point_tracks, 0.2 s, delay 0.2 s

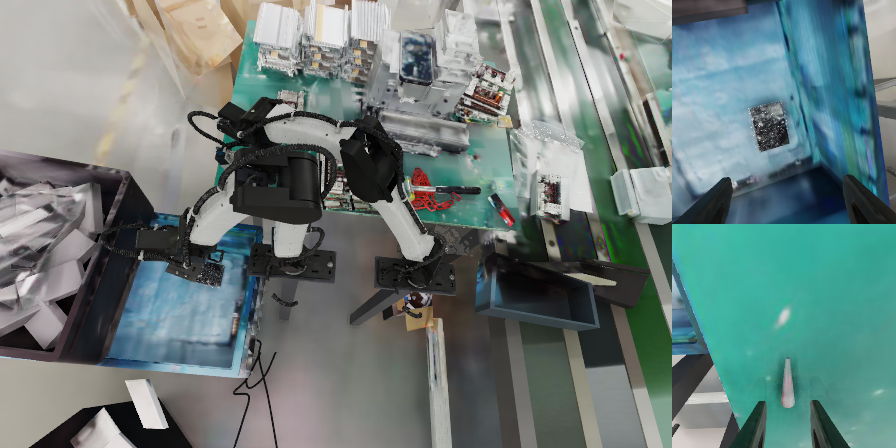R -182 -113 948, -14 39 91, 13 -91 40, 30. L -349 69 896, -37 12 92, 34 -90 26, 79. Camera 875, 16 -38 -91
0: (263.6, 153.9, 0.839)
1: (263.3, 188.5, 0.938)
2: (267.4, 171.7, 0.958)
10: (193.0, 249.5, 0.785)
11: (201.2, 233.9, 0.909)
12: (183.1, 271.7, 0.883)

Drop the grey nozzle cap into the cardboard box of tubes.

0: (264.5, 157.3, 0.851)
1: (263.9, 190.8, 0.951)
2: (267.8, 174.4, 0.970)
10: (193.0, 249.5, 0.785)
11: (201.3, 233.8, 0.909)
12: (183.0, 271.9, 0.883)
